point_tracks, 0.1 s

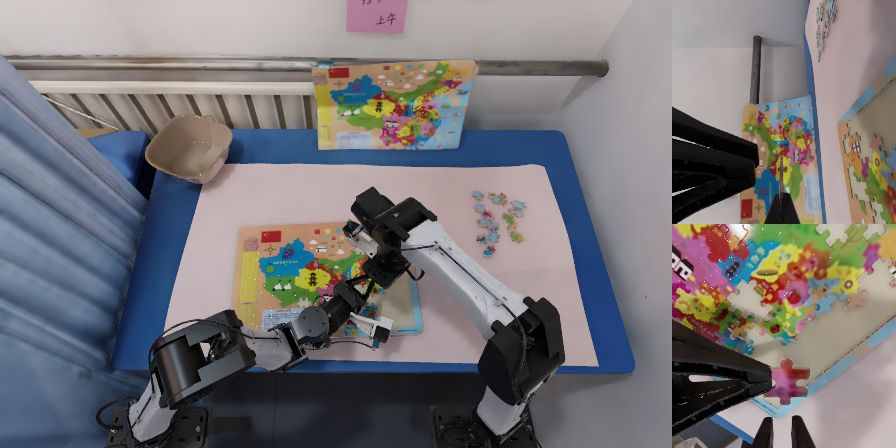R 107 108 811, 1 45 89, 70 -64 32, 13. L 79 118 835, 71 -62 32, -1 45 89, 1. Camera 904, -2 -45 -89
0: (392.6, 252.6, 0.705)
1: (380.8, 279.4, 0.806)
2: (390.8, 269.0, 0.817)
10: (333.0, 315.4, 0.797)
11: (371.3, 278.8, 0.844)
12: (372.2, 275.8, 0.826)

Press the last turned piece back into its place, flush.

0: (392.6, 252.6, 0.705)
1: (381.0, 279.3, 0.806)
2: (390.6, 269.2, 0.817)
10: (333.0, 315.4, 0.796)
11: (371.4, 278.7, 0.844)
12: (372.2, 275.7, 0.826)
